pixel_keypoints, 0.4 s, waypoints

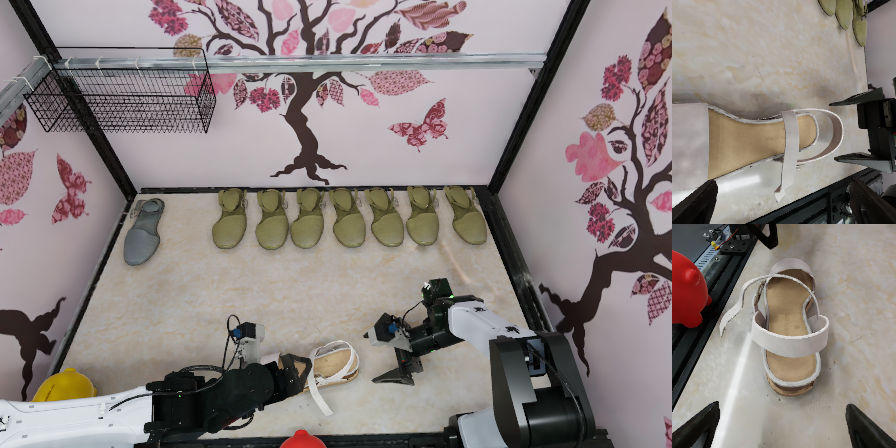R 81 283 817, -84 43 32, -14 -76 64, 94. L -92 285 745, 52 -2 86, 77 -42 -48, 95. Camera 884, 1 -64 -77

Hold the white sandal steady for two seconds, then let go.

R589668501543739499533657504 L409753494477704489434725497
